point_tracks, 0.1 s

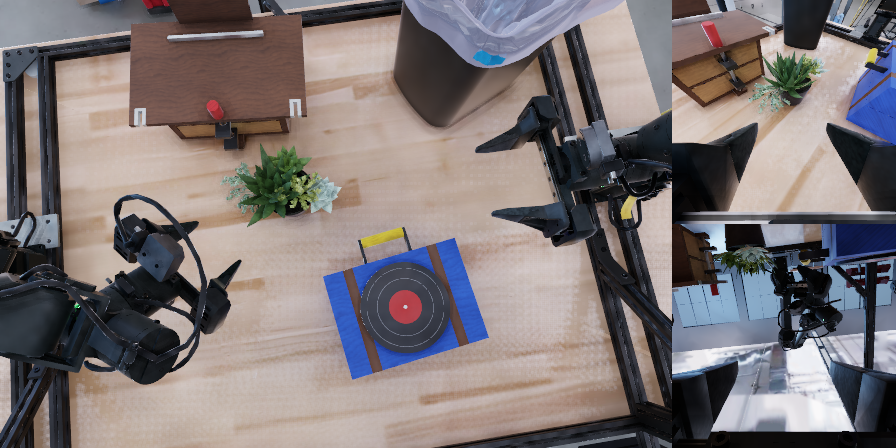R 191 -53 524, -99 15 1, 14 95 -28, 80. L -173 32 599, 52 -45 72, 76 63 -16, 80. Camera 697, 0 -18 -98
0: (591.0, 165.4, 0.523)
1: (483.4, 143.5, 0.538)
2: (503.4, 218.9, 0.510)
10: (138.2, 296.3, 0.512)
11: (238.0, 270.3, 0.591)
12: (186.8, 224.8, 0.608)

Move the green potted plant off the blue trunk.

0: (591.0, 165.4, 0.523)
1: (483.3, 143.5, 0.538)
2: (503.3, 218.9, 0.510)
10: (179.4, 317.8, 0.541)
11: (263.8, 267.8, 0.611)
12: (204.2, 233.1, 0.617)
